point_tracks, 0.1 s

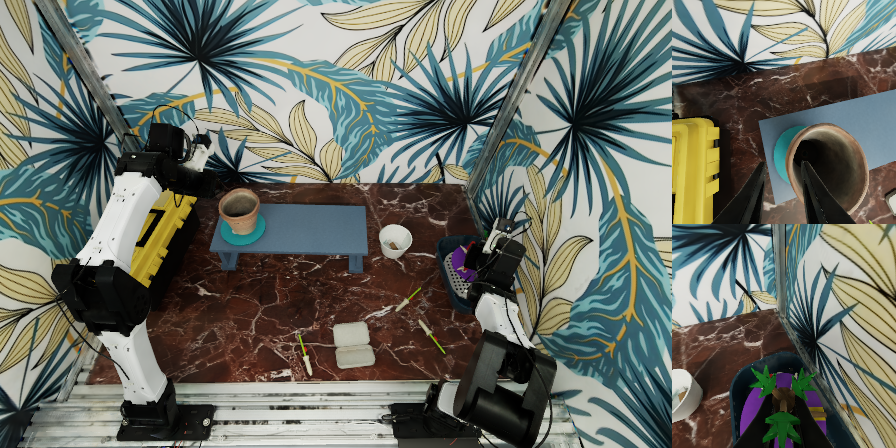R 395 56 865, 30 -42 86, 94 29 -19, 15. L -319 -96 858, 23 5 97, 96 14 -24, 33. Camera 882, 2 -62 -78
0: (490.2, 269.6, 0.762)
1: (478.8, 243.2, 0.868)
2: (492.6, 247.2, 0.862)
10: (182.5, 178.9, 0.741)
11: (222.9, 188.5, 0.852)
12: (205.3, 186.1, 0.864)

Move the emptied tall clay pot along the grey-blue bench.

0: (491.0, 269.4, 0.758)
1: (482.6, 242.6, 0.862)
2: (490.4, 244.8, 0.858)
10: (182.5, 179.0, 0.741)
11: (222.7, 188.5, 0.851)
12: (205.5, 186.2, 0.864)
